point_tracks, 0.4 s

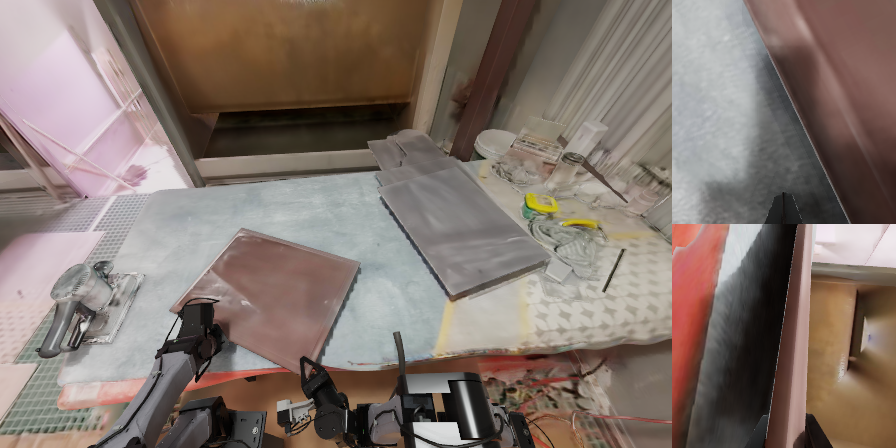R -79 362 705, -56 -46 69, -19 -73 -65, 19. L -360 343 774, -28 34 90, 75 -50 43, 0. Camera 825, -2 -66 -75
0: (330.6, 406.3, 0.623)
1: (307.4, 366.4, 0.718)
2: (303.4, 360.5, 0.693)
10: (203.2, 347.0, 0.666)
11: (213.0, 341.9, 0.778)
12: (206.3, 346.7, 0.770)

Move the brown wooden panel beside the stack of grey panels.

0: (329.7, 403.2, 0.604)
1: (304.3, 361.3, 0.693)
2: (301.9, 355.8, 0.670)
10: (207.4, 341.8, 0.679)
11: (215.3, 336.4, 0.791)
12: (208.8, 341.1, 0.782)
